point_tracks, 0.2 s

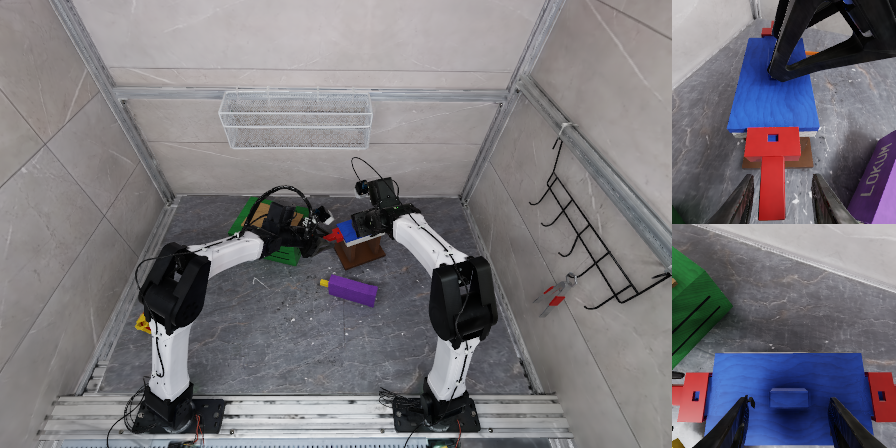R 83 -6 945, -26 4 96, 92 -29 26, 55. L -25 48 944, 80 10 59, 36 71 -60, 40. Camera 877, 1 -65 -76
0: (378.9, 220.3, 0.829)
1: (352.1, 225.8, 0.935)
2: (374.3, 218.6, 0.954)
10: (292.6, 236.8, 0.873)
11: (331.1, 247.3, 0.926)
12: (324.2, 232.5, 0.962)

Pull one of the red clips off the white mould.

0: (376.5, 221.3, 0.846)
1: (350.9, 226.7, 0.953)
2: (372.4, 219.6, 0.972)
10: (294.5, 236.0, 0.876)
11: (332.8, 245.4, 0.931)
12: (325.4, 231.0, 0.966)
